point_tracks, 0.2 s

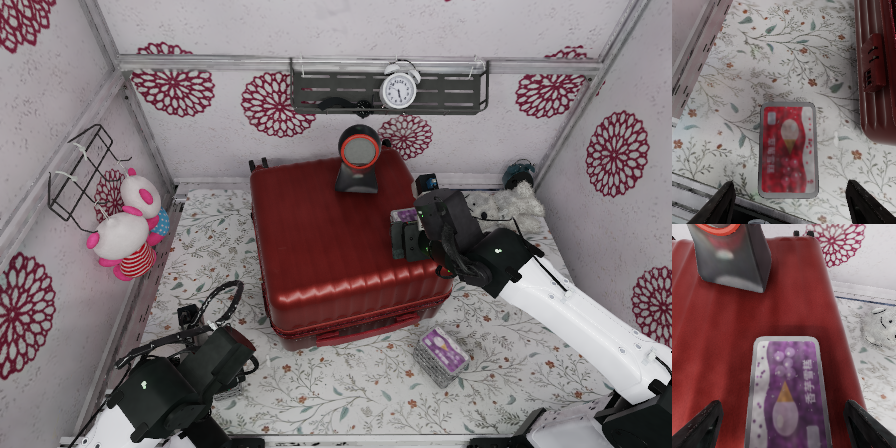R 154 10 751, -18 -20 96, 98 -15 15, 88. L -232 252 701, -20 8 98, 95 -24 21, 78. Camera 879, 1 -64 -77
0: (441.6, 245.0, 0.635)
1: (388.2, 233.5, 0.743)
2: (440.4, 225.3, 0.759)
10: (199.0, 383.2, 0.584)
11: (235.9, 353.7, 0.712)
12: (181.1, 370.5, 0.691)

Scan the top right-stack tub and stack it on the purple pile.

0: (441.0, 246.7, 0.644)
1: (388.7, 236.4, 0.753)
2: (440.6, 227.7, 0.768)
10: (198.9, 383.6, 0.583)
11: (237.1, 353.9, 0.711)
12: (181.2, 371.0, 0.691)
